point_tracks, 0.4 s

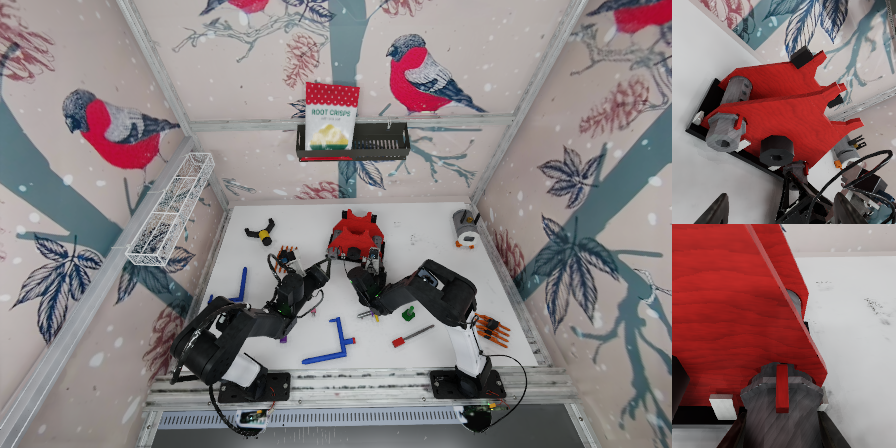R 143 150 987, 23 -48 85, 97 11 -20, 38. L -46 135 873, 46 -54 71, 59 -42 -69, 60. Camera 897, -2 -64 -77
0: (370.2, 284.9, 0.885)
1: (366.2, 262.5, 0.993)
2: (381.6, 264.6, 0.981)
10: (302.8, 290.0, 0.788)
11: (329.1, 260.5, 0.845)
12: (316.0, 267.8, 0.901)

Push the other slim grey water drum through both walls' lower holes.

0: (370.3, 283.1, 0.888)
1: (367.8, 261.0, 0.994)
2: (379.8, 262.8, 0.986)
10: (302.8, 290.0, 0.788)
11: (329.1, 260.4, 0.845)
12: (315.9, 267.8, 0.901)
